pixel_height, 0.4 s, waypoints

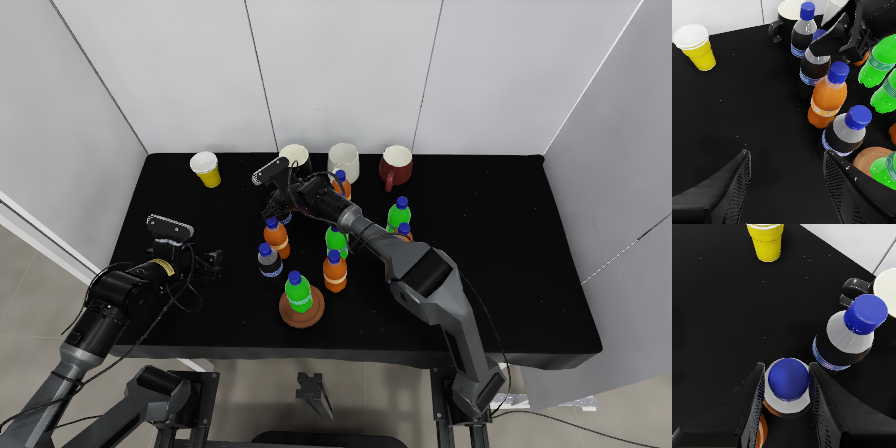R -157 756 542, -49 72 49, 71 0 71, 29. L -277 688 361, 22 70 68, 95 0 -31, 51. Camera 912, -2 85 52, 100 2 0

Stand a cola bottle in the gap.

R276197158498500498523 L204252224500500500501
